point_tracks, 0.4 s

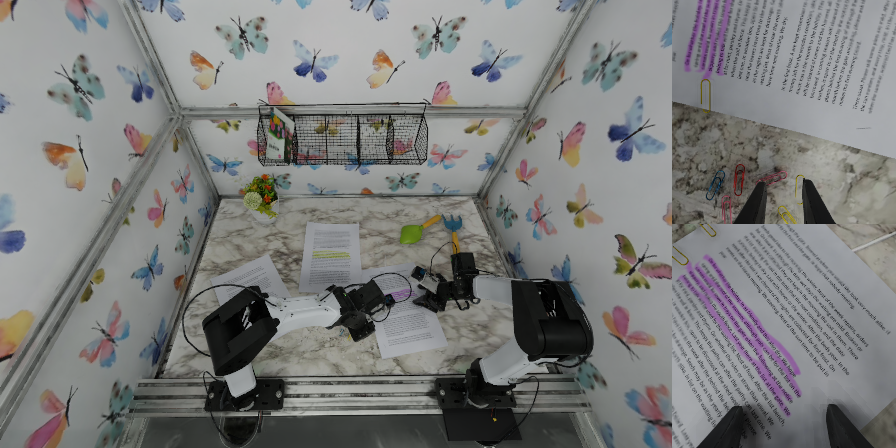R 277 234 937, -55 29 78, 44 -69 57, 59. L 83 302 840, 31 49 82, 41 71 -58, 26. Camera 890, 0 -63 -78
0: (450.9, 290.7, 0.843)
1: (416.0, 304.6, 0.914)
2: (422.6, 284.6, 0.960)
10: (353.1, 316.5, 0.742)
11: (367.4, 332.4, 0.826)
12: (360.1, 318.3, 0.853)

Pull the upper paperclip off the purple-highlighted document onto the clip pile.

0: (449.5, 293.1, 0.853)
1: (416.4, 307.8, 0.926)
2: (422.9, 287.9, 0.971)
10: (359.8, 294.8, 0.781)
11: (372.3, 313.5, 0.864)
12: (364.6, 298.9, 0.893)
